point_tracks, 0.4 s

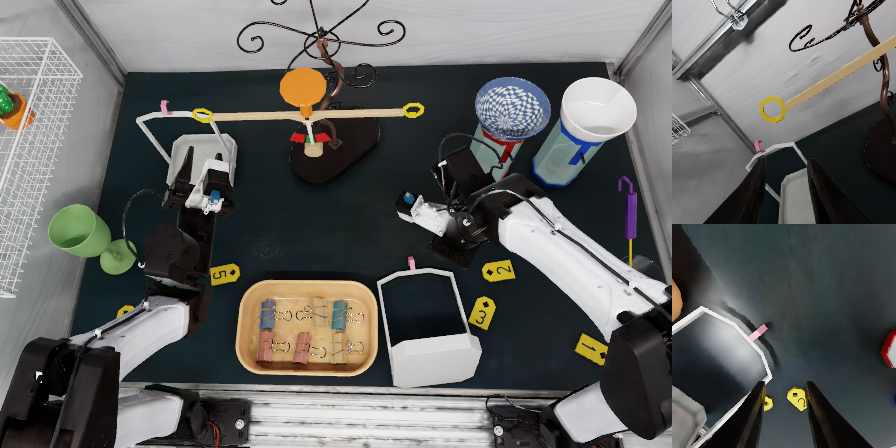R 195 36 824, -7 25 96, 51 -82 26, 38. L -216 -107 761, 4 -96 28, 87 17 46, 38. Camera 876, -7 -39 -92
0: (470.2, 227.5, 0.708)
1: (438.9, 258.1, 0.816)
2: (453.6, 230.5, 0.831)
10: (195.2, 229.0, 0.728)
11: (221.6, 162.3, 0.774)
12: (185.7, 154.1, 0.747)

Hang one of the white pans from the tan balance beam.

0: (461.0, 227.0, 0.715)
1: (441.3, 268.8, 0.813)
2: (450.8, 240.2, 0.835)
10: (160.5, 231.5, 0.746)
11: (189.3, 169.1, 0.801)
12: (157.0, 157.4, 0.764)
